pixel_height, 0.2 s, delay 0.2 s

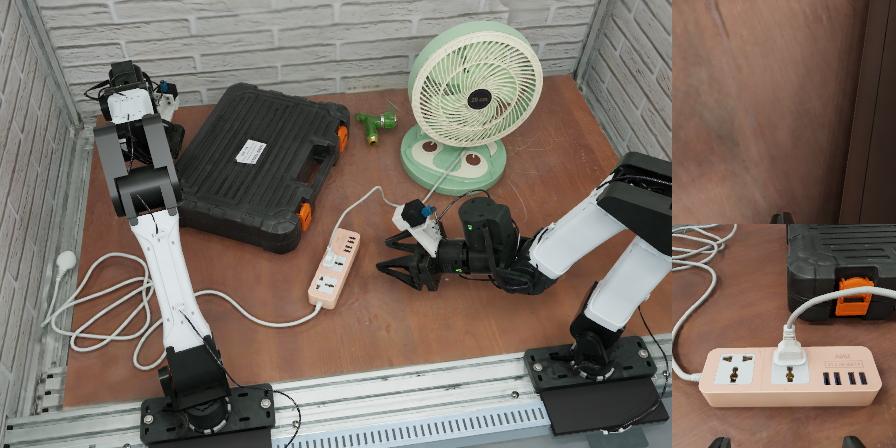R 91 897 673, -89 36 29, 32 3 95, 47. L -334 939 958, 8 90 43, 98 0 -18, 0. Camera 993, 0 77 64, 100 0 0

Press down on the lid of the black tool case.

R386247113505500506501 L168153056499500499500
